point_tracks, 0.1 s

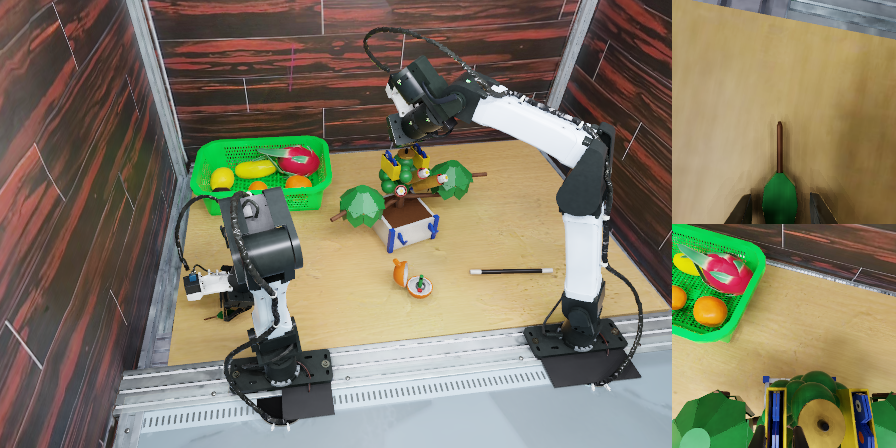R 132 -195 999, -30 6 95, 92 -27 30, 15. L -243 190 996, -45 75 49, -33 -65 68, 37. Camera 835, 0 -73 -68
0: (421.4, 121.1, 0.885)
1: (388.8, 137.7, 0.994)
2: (402.4, 134.5, 1.005)
10: (245.1, 272.5, 0.937)
11: (224.3, 300.2, 1.016)
12: (228.5, 320.3, 0.977)

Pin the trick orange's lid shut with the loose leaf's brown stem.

0: (419.3, 122.9, 0.890)
1: (387.5, 140.0, 0.999)
2: (400.6, 136.8, 1.009)
10: (245.1, 272.5, 0.937)
11: (224.2, 300.1, 1.016)
12: (228.5, 320.5, 0.976)
